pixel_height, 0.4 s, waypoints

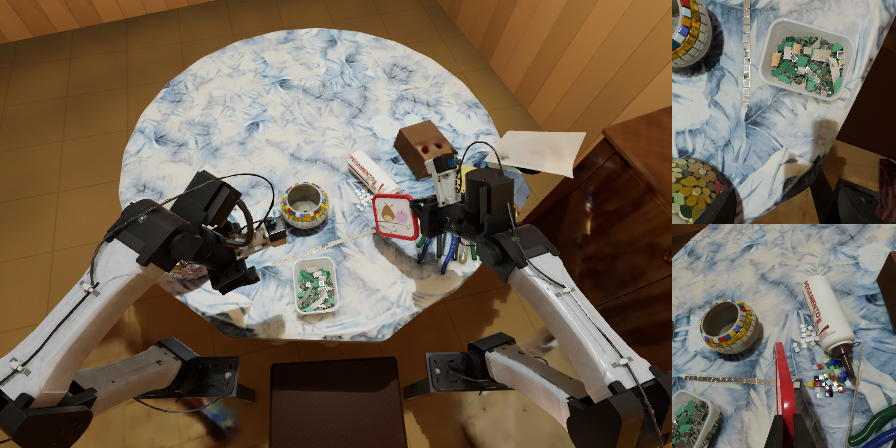R 178 656 390, -50 59 63, 86 26 44, 8. L -146 655 254, 33 93 15, 39 1 -92, 61. Camera 867, 2 89 46, 100 -2 0

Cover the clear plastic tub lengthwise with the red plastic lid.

R384215221536470443494 L249265228502500494501
